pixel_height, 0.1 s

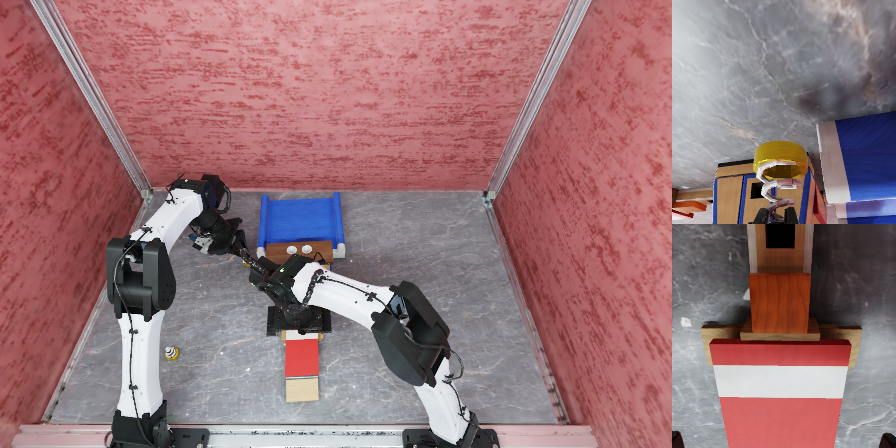R -79 822 353, 0 100 0, 100 0 6, 95. L -246 815 568, 43 90 -5, 17 -2 98, 9. Camera 893, 0 77 64, 100 0 0

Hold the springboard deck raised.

R301331071500500500501 L242251097498500500496
